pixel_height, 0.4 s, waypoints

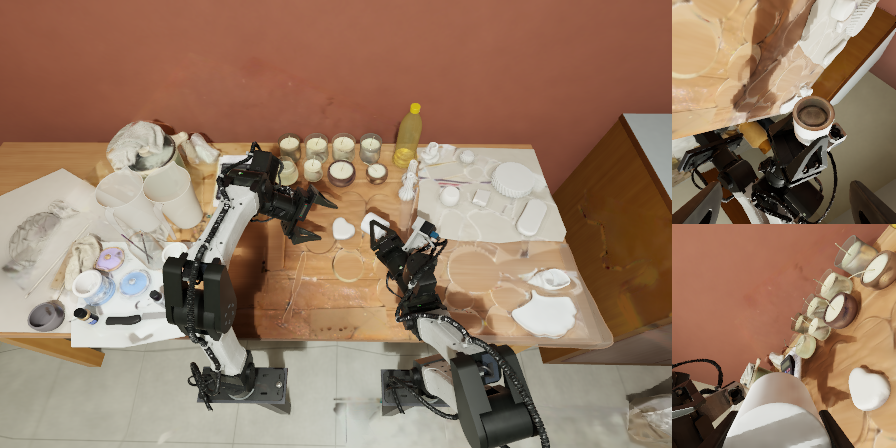R 96 759 443, -41 6 91, 39 91 11, 50. L -33 727 444, 85 53 -2, 45 -69 56, 84. Camera 948, -1 86 52, 100 1 0

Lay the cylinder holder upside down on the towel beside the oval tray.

R395229167477496478484 L296228212515488528510
